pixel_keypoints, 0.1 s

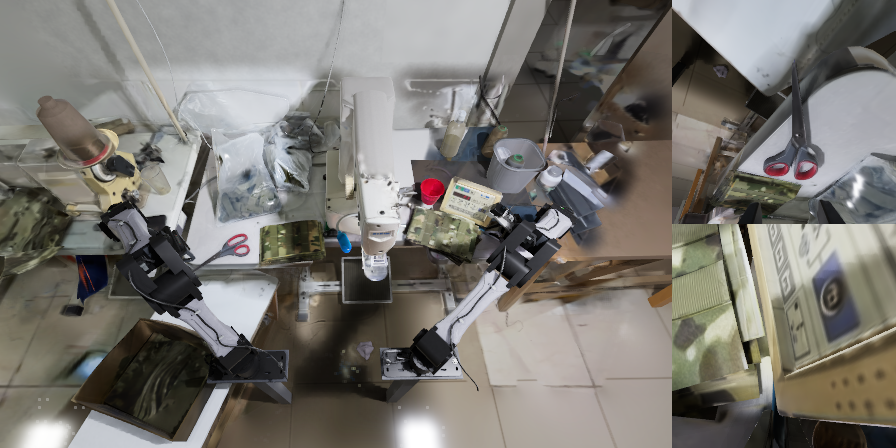R 496 22 1127, -51 -4 86, 61 -73 32, 9. L -427 86 1005, 33 33 88, -57 -68 46, 35. Camera 985, -3 -54 -84

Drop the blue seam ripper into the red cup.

R688513501651512502653506499 L320527500349532502358557498
